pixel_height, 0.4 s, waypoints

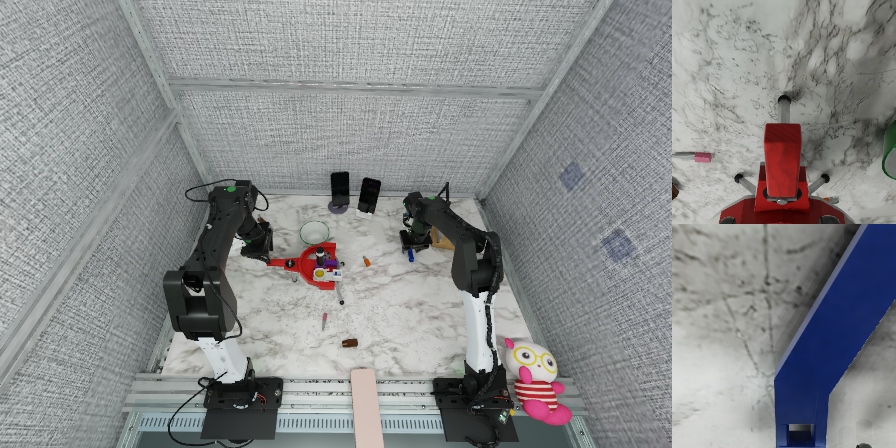R 294 858 551, 1 100 0, 99 -1 10, 43. L -182 701 432, 25 97 0, 3 -1 100, 37. Camera 882, 2 79 62, 100 -2 0

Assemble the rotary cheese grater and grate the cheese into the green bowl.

R410251019499500501501 L269254181501500500501
